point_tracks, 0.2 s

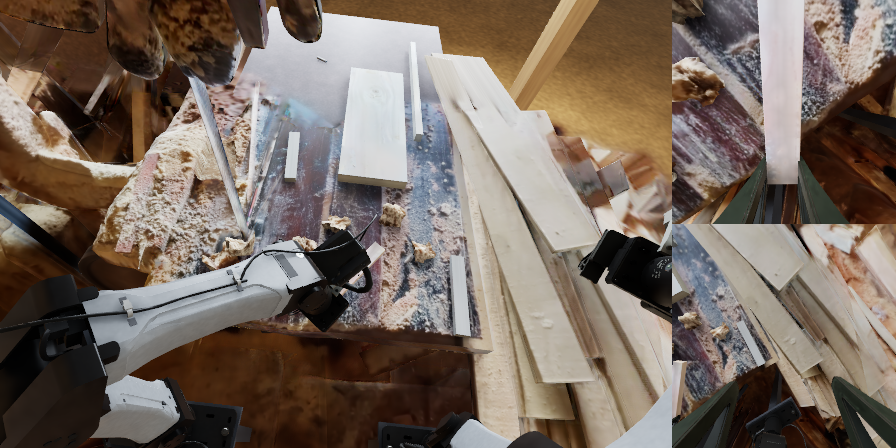R 393 81 452, 19 17 97, 82 50 -26, 92. L -28 156 635, 9 36 93, 73 61 -31, 29. Camera 700, 7 -55 -83
0: (695.8, 282.0, 0.337)
1: (579.2, 260.7, 0.467)
2: (664.2, 305.3, 0.438)
10: (312.1, 294.2, 0.524)
11: (330.8, 313.1, 0.627)
12: (313.0, 295.9, 0.642)

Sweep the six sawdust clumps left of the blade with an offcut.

10: (358.7, 297.8, 0.524)
11: (364.7, 311.2, 0.631)
12: (356.7, 304.4, 0.638)
